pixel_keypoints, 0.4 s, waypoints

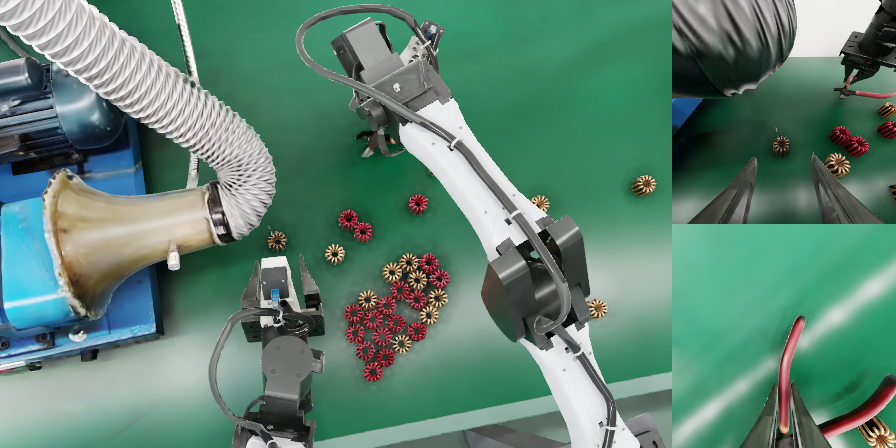R 82 -172 1031, 11 -18 98, 88 47 -1, 11. L -74 58 957, -9 -84 54, 99 -10 1, 53. Camera 1012, 0 -21 -98

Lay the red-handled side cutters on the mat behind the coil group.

R550340527553334524565342523 L449690505470560506418569505
